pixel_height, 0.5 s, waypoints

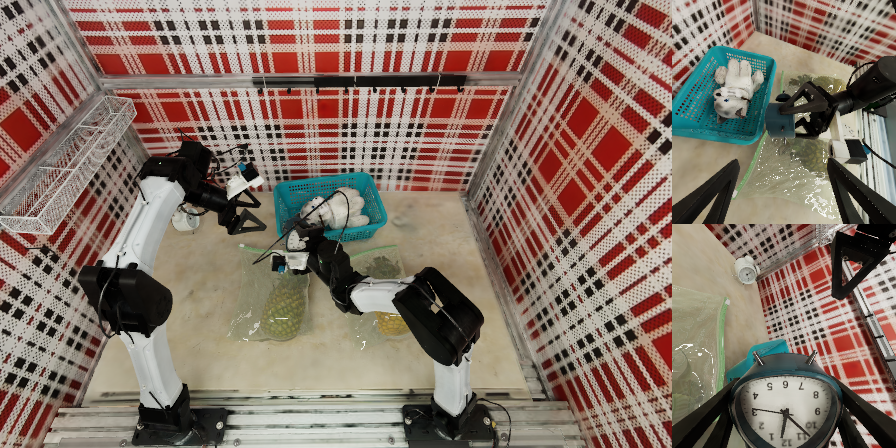R -110 685 516, -63 13 77, 23 -92 33, 89. L -195 586 517, 75 65 14, 31 -16 -94, 94. Camera 869, 0 77 64, 100 0 0

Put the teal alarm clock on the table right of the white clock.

R291231218510497507459 L257215283500500500501
